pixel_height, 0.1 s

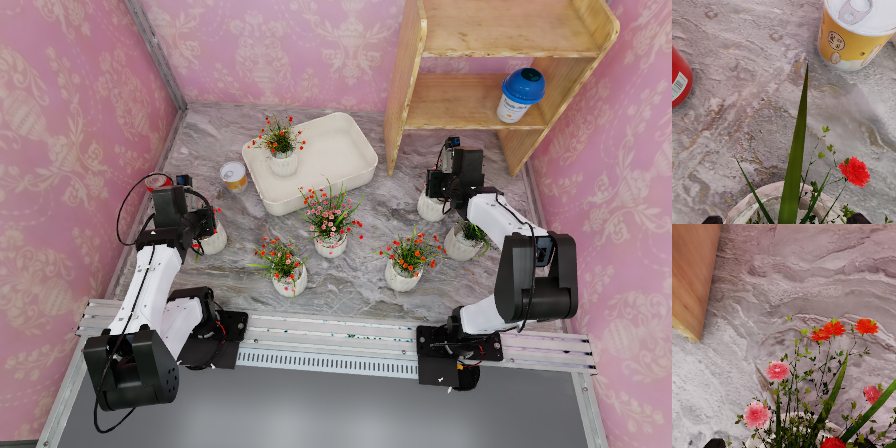R 287 773 575, -3 68 73, 100 0 4, 57. L -337 797 465, -8 73 67, 99 0 12, 56. Camera 902, 1 87 49, 100 -1 0

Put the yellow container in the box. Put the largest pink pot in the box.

R440180128498500500501 L200217106501500500501
